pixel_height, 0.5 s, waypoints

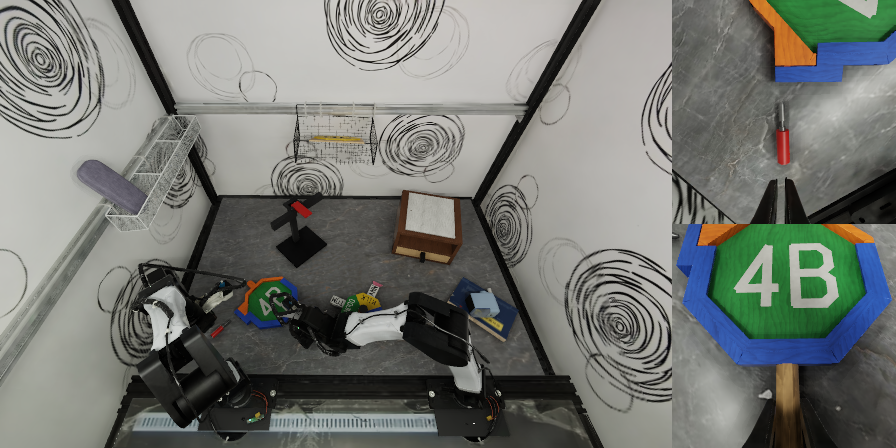R -109 875 325, -54 73 42, 61 1 79, 16. L -358 812 301, 10 99 13, 78 0 -63, 8. Camera 894, 1 77 64, 100 -1 0

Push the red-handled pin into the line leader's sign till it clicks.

R299323019500500500484 L216329030476495518526
